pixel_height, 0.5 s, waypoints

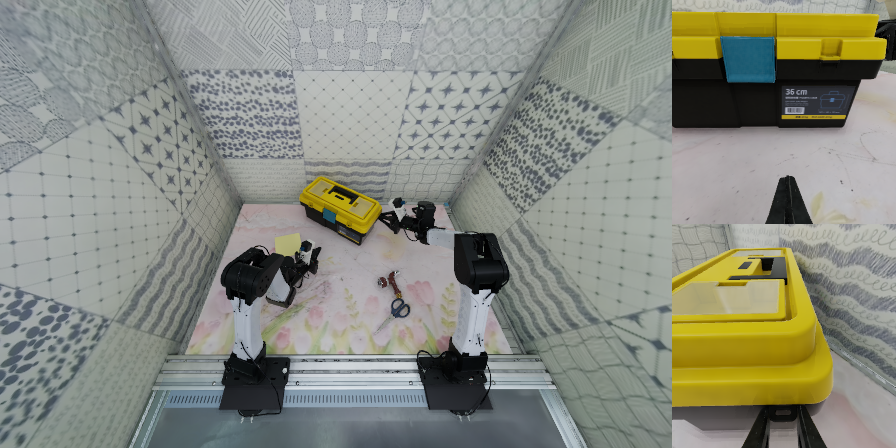R 211 678 593, -80 27 54, 56 0 83, 19. L -70 727 450, 57 12 81, 82 -1 -57, 0. Camera 802, 0 78 63, 100 -1 0

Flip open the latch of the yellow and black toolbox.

R384224124499499500481 L318250075
